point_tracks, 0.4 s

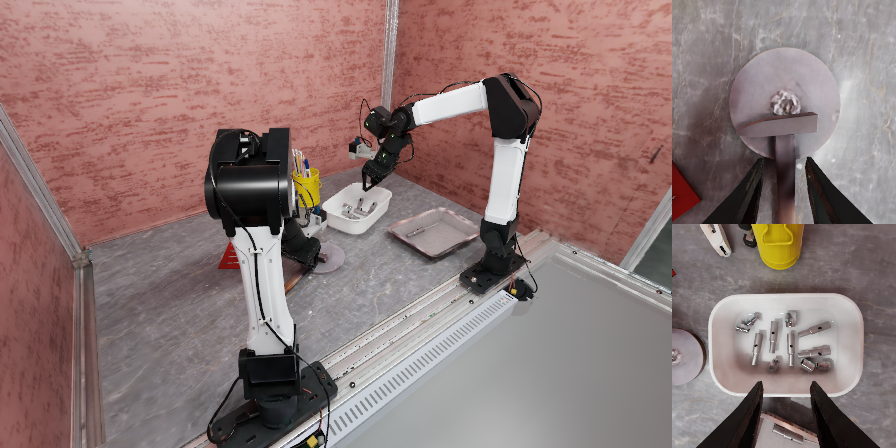R 106 -123 969, -34 64 69, 56 -45 69, 51. L -76 97 809, 23 58 78, 83 30 -46, 45. Camera 561, 0 -84 -55
0: (387.6, 153.9, 0.886)
1: (364.5, 188.8, 0.944)
2: (375.5, 180.4, 0.993)
10: (291.1, 235.8, 0.715)
11: (316.9, 265.8, 0.794)
12: (297.1, 257.0, 0.824)

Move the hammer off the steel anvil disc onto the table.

0: (387.6, 153.9, 0.886)
1: (364.5, 188.7, 0.945)
2: (375.5, 180.4, 0.993)
10: (290.4, 241.1, 0.717)
11: (316.3, 270.6, 0.795)
12: (297.1, 261.5, 0.826)
